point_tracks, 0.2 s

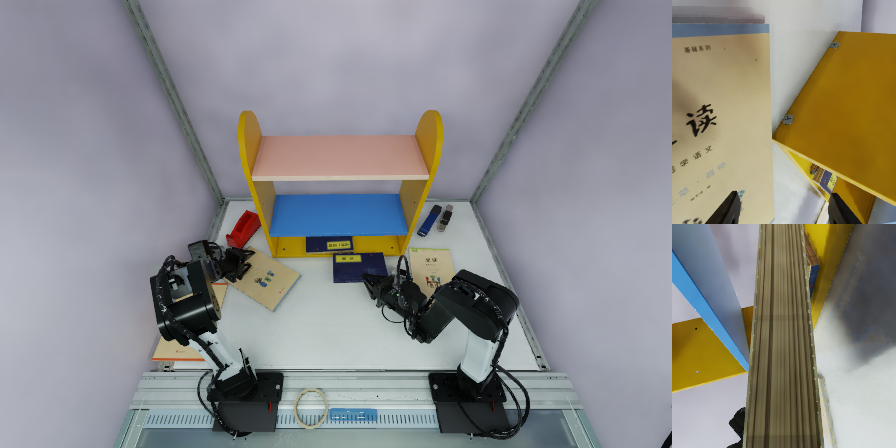R 99 177 890, -66 -44 61, 2 80 60, 10. L -308 125 956, 44 -14 88, 31 -90 -30, 49. Camera 894, 1 -64 -77
0: (394.7, 299.5, 0.817)
1: (366.1, 274.3, 0.881)
2: (365.6, 280.6, 0.899)
10: (221.9, 268.9, 0.850)
11: (251.7, 250.7, 0.945)
12: (247.4, 267.5, 0.966)

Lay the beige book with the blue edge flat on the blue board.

0: (393.1, 293.7, 0.813)
1: (363.8, 268.7, 0.870)
2: (363.2, 272.6, 0.883)
10: (212.3, 266.4, 0.864)
11: (242.7, 248.6, 0.959)
12: (239.1, 265.4, 0.980)
